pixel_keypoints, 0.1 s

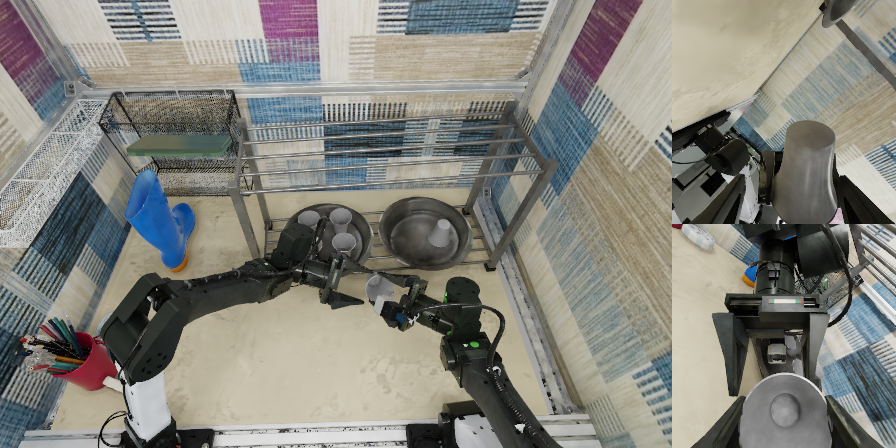R 93 140 768, -80 -31 51, 28 -95 -14, 60. L 60 140 802, 95 26 16, 28 -95 -12, 68. Camera 885, -1 -63 -78

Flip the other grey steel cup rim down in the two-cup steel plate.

R595633500537620499548573501 L483568494539559492528614494
